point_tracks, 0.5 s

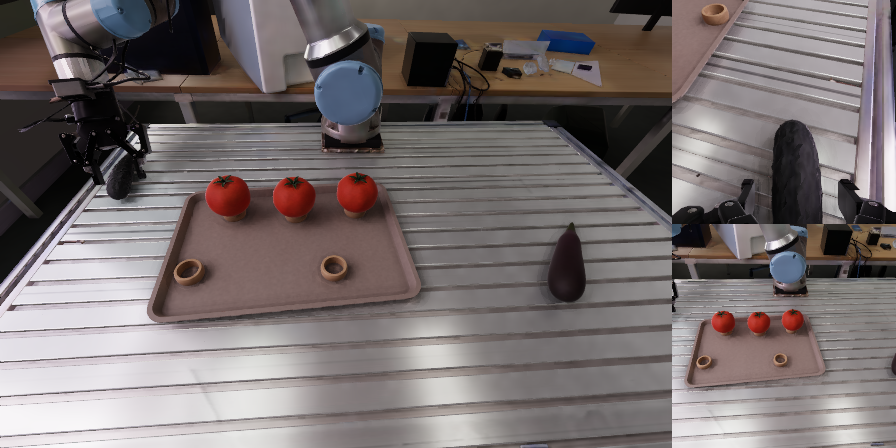R -438 -93 590, 17 95 24, -94 23 -25, 70. Camera 369, 3 -69 -72
0: (99.5, 117.3, 0.561)
1: (145.6, 174.4, 0.601)
2: (95.9, 183.0, 0.578)

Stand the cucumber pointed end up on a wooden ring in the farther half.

0: (99.5, 117.8, 0.561)
1: (134.9, 176.8, 0.596)
2: (107.4, 181.6, 0.583)
